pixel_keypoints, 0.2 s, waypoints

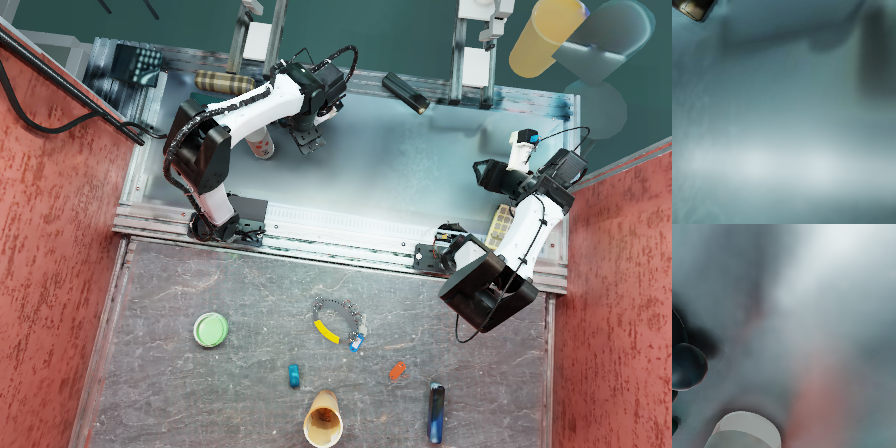R -99 -237 919, -19 8 98, 53 85 3, 92. L 375 -137 869, -23 -47 85, 94 13 32, 58. Camera 949, 0 -19 -98

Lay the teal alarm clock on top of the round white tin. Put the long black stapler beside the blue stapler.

R461314495444320497473373494 L675420525654389513627390509
